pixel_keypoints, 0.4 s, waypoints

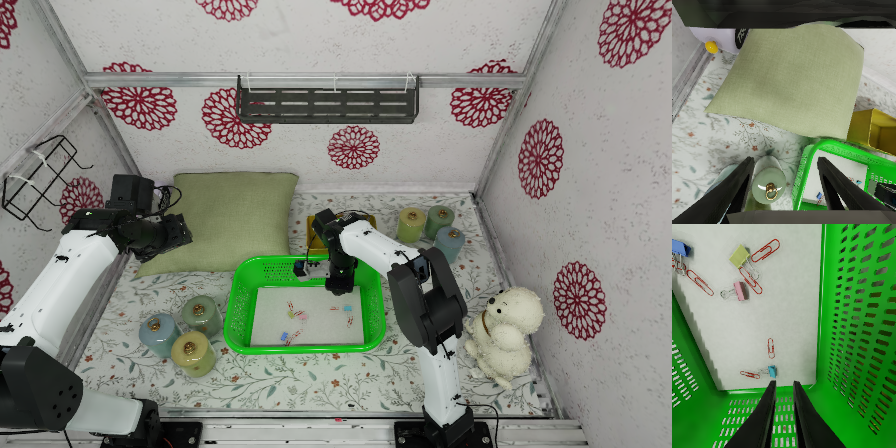R 5 169 901, -8 65 75, 8 -75 66, 19. L -373 39 803, 1 15 99, 91 -40 5, 70. Camera 861, 1 -67 -75

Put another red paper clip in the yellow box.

R503582521496629518498605522 L312516500359513500321538500
